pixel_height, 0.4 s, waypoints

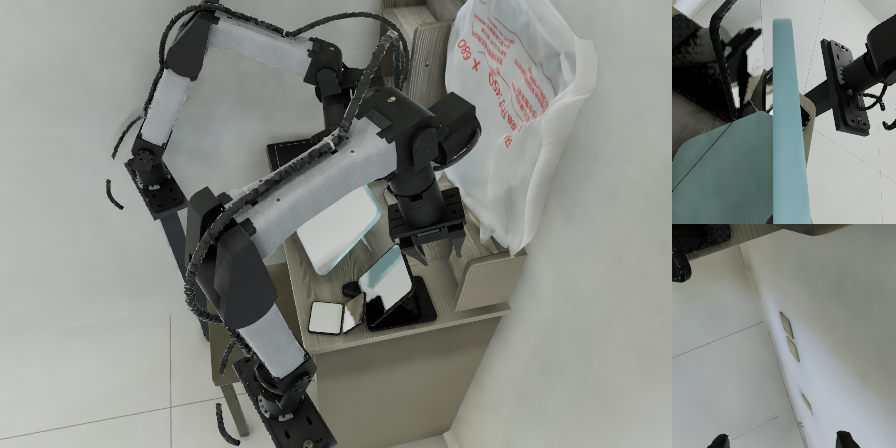R 150 574 452, 37 92 -10, 93 -38 0, 46. L 15 664 702, 9 48 -87, -71 -58 -40, 9. Camera 832, 0 75 66, 100 0 0

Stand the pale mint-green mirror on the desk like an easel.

R446246267508500496501 L343184170490509493491
